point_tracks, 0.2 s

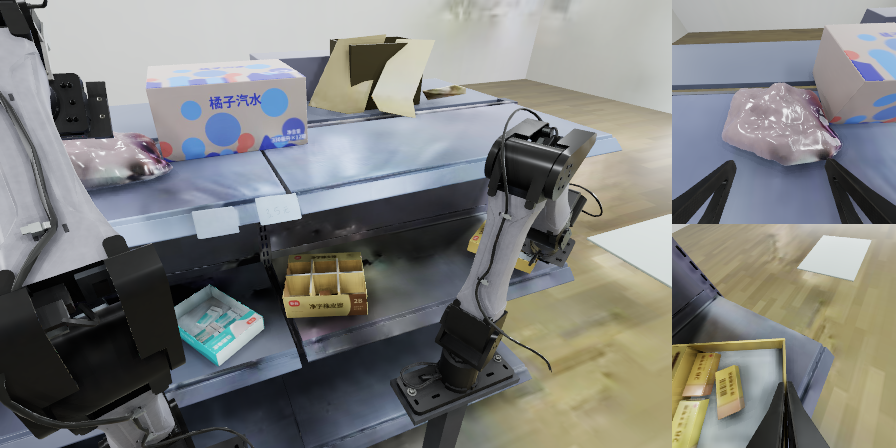R 493 62 909, 42 19 89, 79 40 -46, 4. L -357 -125 492, -31 3 95, 93 -16 31, 92. Camera 583, 0 -85 -52
0: (545.8, 242.1, 0.803)
1: (537.1, 247.6, 0.915)
2: (547.4, 251.9, 0.904)
10: (15.4, 94.3, 0.378)
11: (109.1, 123.6, 0.510)
12: (8.3, 130.9, 0.474)

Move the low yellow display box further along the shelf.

0: (546.7, 247.7, 0.810)
1: (540.7, 253.4, 0.919)
2: (549.8, 257.1, 0.909)
10: (15.4, 94.2, 0.378)
11: (109.0, 123.5, 0.510)
12: (8.3, 130.8, 0.474)
